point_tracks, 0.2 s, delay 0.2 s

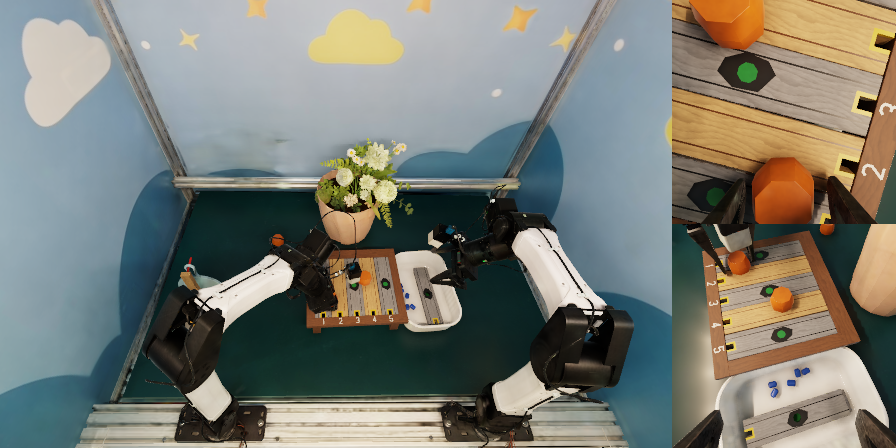R 250 102 809, -70 34 63, 20 -75 63, 91. L -16 197 861, 37 50 78, 31 73 -61, 53. Camera 890, 2 -64 -77
0: (483.5, 251.0, 0.734)
1: (436.0, 284.1, 0.774)
2: (436.3, 247.2, 0.844)
10: (310.5, 281.7, 0.767)
11: (334.0, 310.4, 0.838)
12: (325.8, 286.5, 0.883)

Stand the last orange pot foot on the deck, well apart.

0: (483.6, 251.1, 0.734)
1: (436.0, 284.3, 0.774)
2: (436.3, 247.1, 0.845)
10: (306.2, 268.3, 0.737)
11: (331.5, 298.0, 0.811)
12: (322.0, 273.8, 0.855)
